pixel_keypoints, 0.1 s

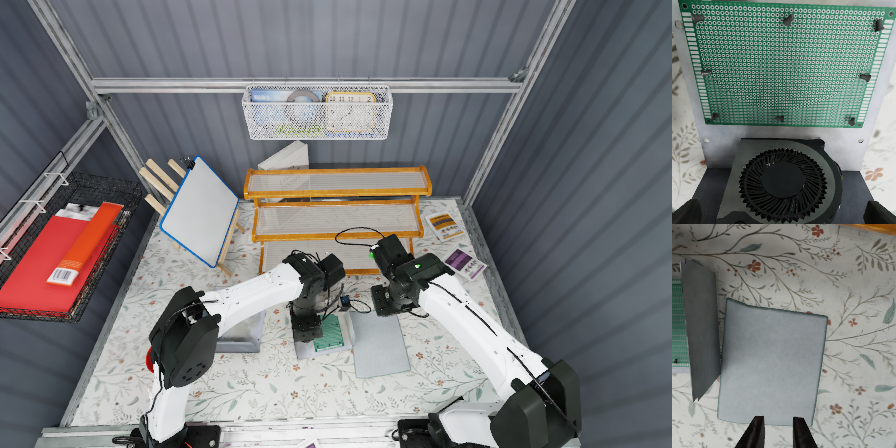R 127 194 768, -6 43 90, 97 -17 15, 17. L -82 258 835, -8 64 76, 22 76 -61, 89. Camera 880, 1 -64 -77

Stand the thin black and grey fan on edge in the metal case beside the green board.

R564602500544622499560616501 L465601440472666445466610446
